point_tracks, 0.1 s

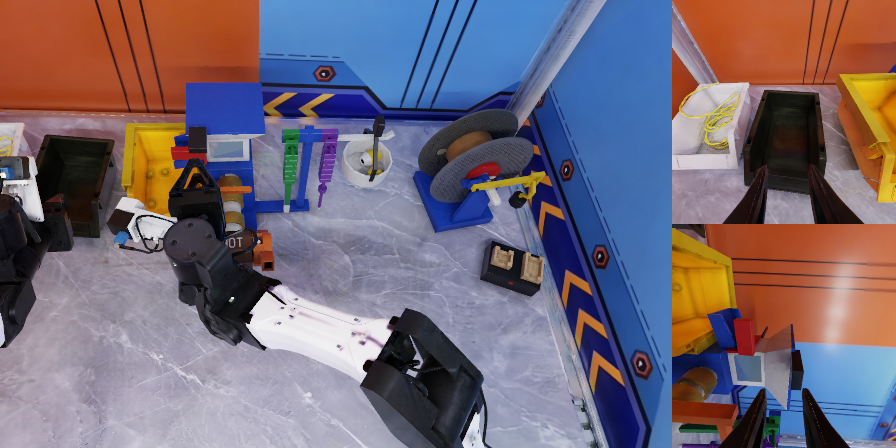R -201 -73 723, -18 -84 51, 9 -53 -84, 31. L -447 -34 776, -18 -55 81, 98 -3 20, 36. Camera 847, 14 -50 -85
0: (200.4, 245.2, 0.662)
1: (199.2, 183.8, 0.744)
2: (194.0, 161.9, 0.701)
10: (21.6, 247.6, 0.678)
11: (66.6, 201.4, 0.781)
12: (27.0, 202.3, 0.770)

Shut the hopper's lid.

0: (218.8, 245.4, 0.630)
1: (215.8, 178.9, 0.709)
2: (213.3, 156.3, 0.665)
10: (21.5, 247.6, 0.678)
11: (66.5, 201.4, 0.781)
12: (27.0, 202.3, 0.770)
